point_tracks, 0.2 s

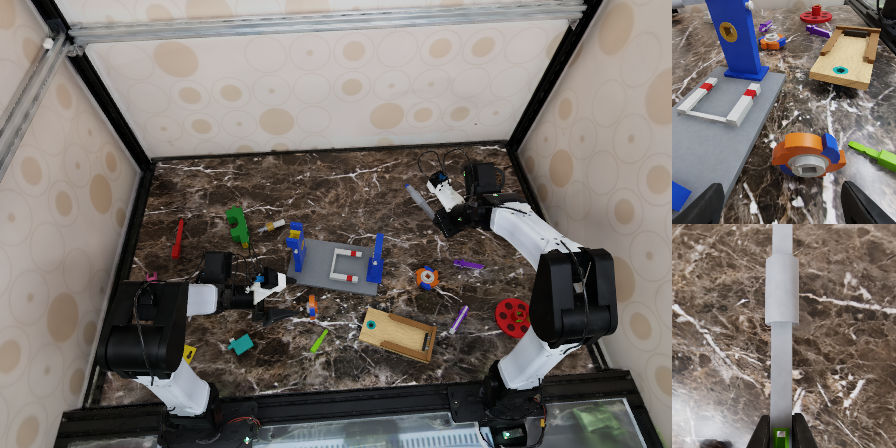R 259 -9 991, -28 9 96, 86 -43 29, 12. L -104 171 925, 93 7 36, 13 86 -49, 75. Camera 927, 0 -54 -84
0: (467.8, 214.9, 0.876)
1: (434.3, 223.2, 0.986)
2: (444.1, 217.8, 0.995)
10: (239.6, 296.8, 0.882)
11: (293.3, 316.6, 0.902)
12: (290.2, 278.1, 0.949)

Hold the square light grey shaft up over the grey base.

0: (454.5, 208.3, 0.840)
1: (415.7, 226.6, 0.934)
2: (419.7, 221.6, 0.945)
10: (238.7, 284.6, 0.827)
11: (294.5, 304.6, 0.865)
12: (284.4, 269.8, 0.923)
